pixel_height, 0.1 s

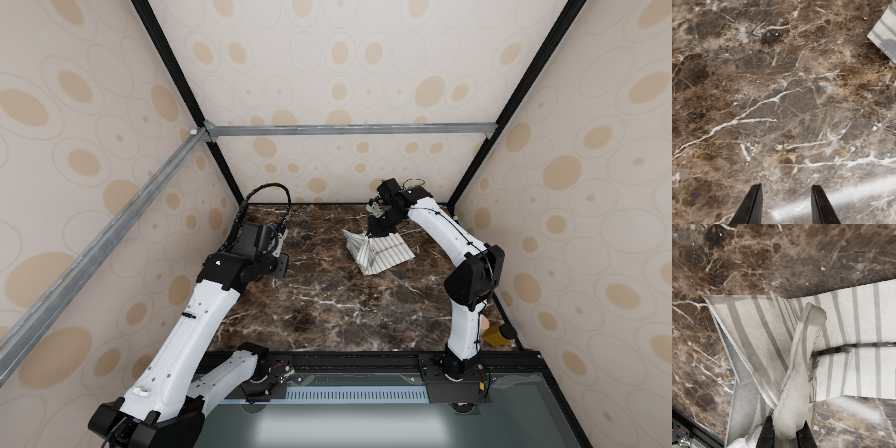R 127 606 450, -42 90 11, 89 38 26, 12. L -173 562 317, 15 83 54, 97 0 -26, 31. Camera 797, 0 77 64, 100 0 0

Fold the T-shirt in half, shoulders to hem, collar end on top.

R381223239512498511488 L281261235500500500501
